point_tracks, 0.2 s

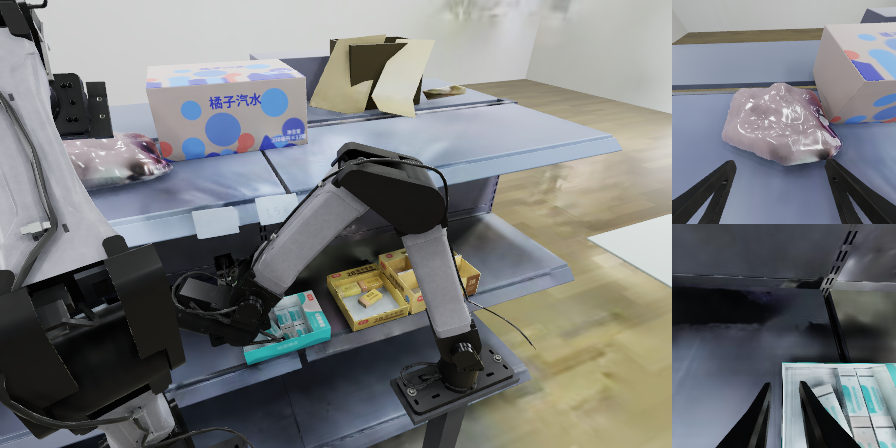R -190 175 730, -28 14 95, 92 -24 30, 31. L -357 -125 492, -31 3 95, 93 -16 31, 92. Camera 583, 0 -85 -52
0: (239.1, 321.5, 0.616)
1: (223.5, 319.3, 0.723)
2: (250.1, 311.1, 0.738)
10: (15.5, 94.4, 0.378)
11: (109.1, 123.7, 0.510)
12: (8.4, 131.0, 0.474)

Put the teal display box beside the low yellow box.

0: (237.3, 321.9, 0.615)
1: (223.1, 314.7, 0.724)
2: (250.3, 306.5, 0.738)
10: (15.4, 94.2, 0.378)
11: (109.0, 123.5, 0.510)
12: (8.3, 130.8, 0.474)
